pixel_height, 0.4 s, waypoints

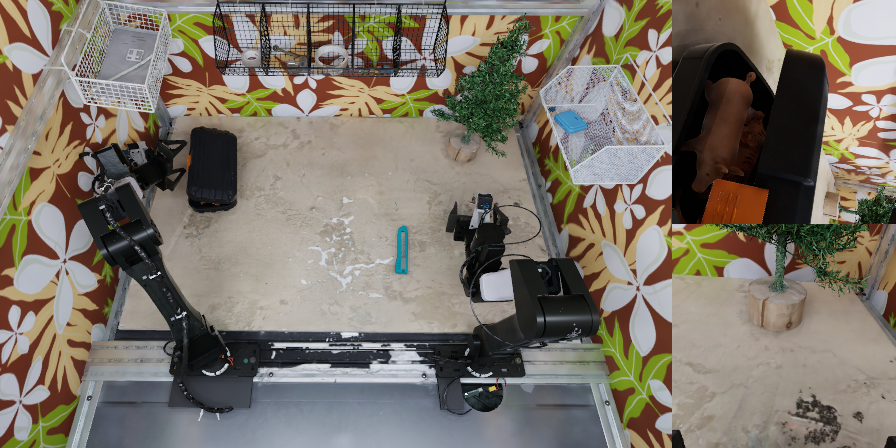R 351 868 525, 18 22 96, 98 -10 -16, 91. L -424 871 688, 51 36 78, 30 -92 23, 91. Camera 980, 0 88 48, 100 0 0

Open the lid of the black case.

R475208112 L187158101496494476500
